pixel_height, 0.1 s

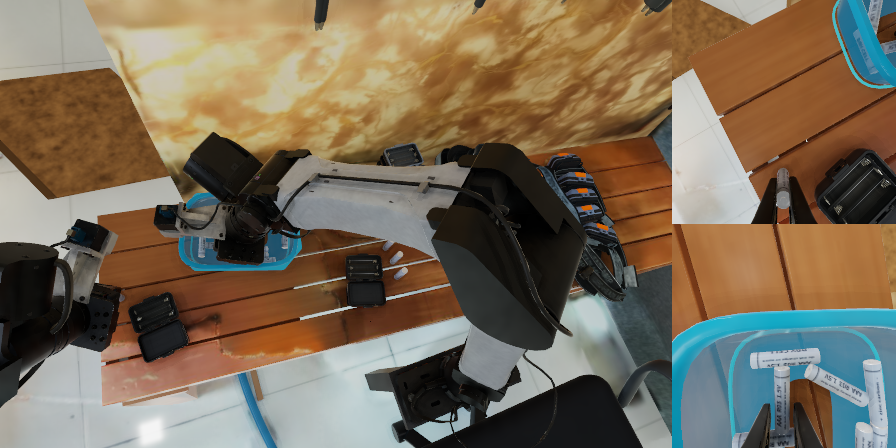R -82 598 206, -35 94 0, -1 -1 100, 18. L -231 572 115, 12 86 50, 97 0 -24, 10. Camera 615, 15 91 39, 99 -16 0

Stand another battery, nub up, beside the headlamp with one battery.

R226241025500500501487 L109293047500500500515
